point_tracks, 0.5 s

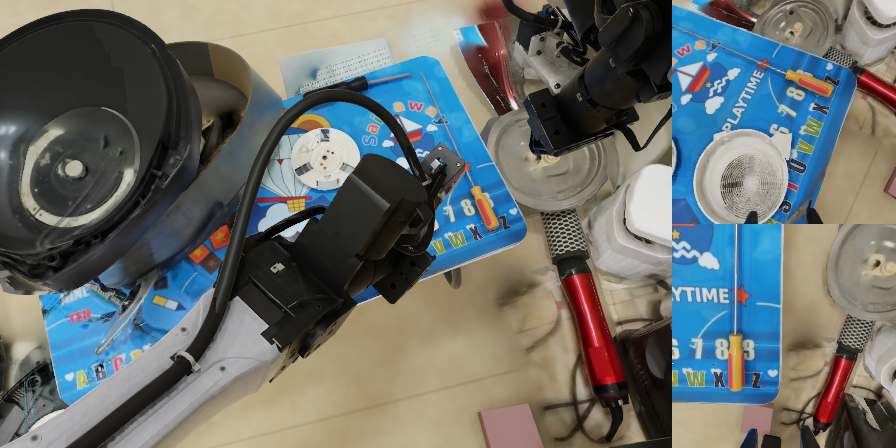R 241 -95 647, -7 24 97, 93 -34 15, 18. L 77 3 602, 49 -21 85, 70 67 -24, 21. Camera 703, 0 -36 -93
0: (599.9, 93.8, 0.531)
1: (530.7, 147.0, 0.644)
2: (559.7, 136.4, 0.650)
10: (356.8, 255.0, 0.500)
11: (421.8, 239.5, 0.597)
12: (394.0, 213.8, 0.606)

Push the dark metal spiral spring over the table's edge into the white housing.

0: (599.9, 93.4, 0.531)
1: (530.7, 146.7, 0.644)
2: (559.7, 136.0, 0.650)
10: (352.9, 263.9, 0.522)
11: (415.5, 251.7, 0.620)
12: (388.4, 226.1, 0.631)
